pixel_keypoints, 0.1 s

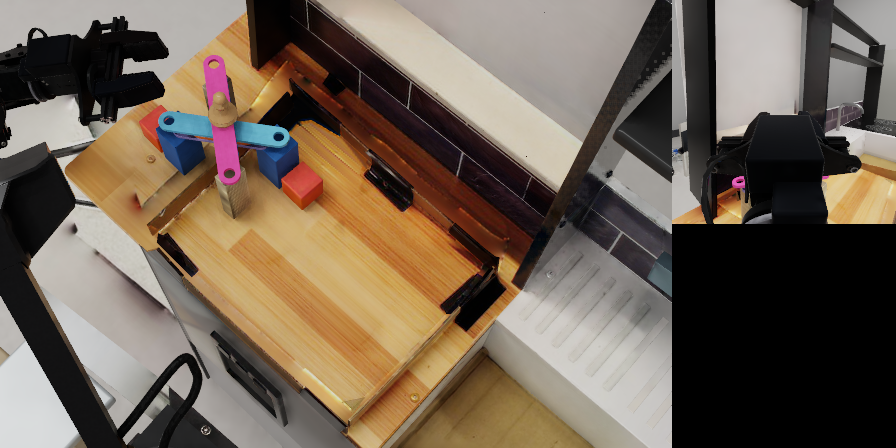R -156 -132 797, 97 -8 -22, -1 91 -41, 31. Camera 857, 0 -39 -92

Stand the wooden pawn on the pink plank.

R184287497314217494310302493
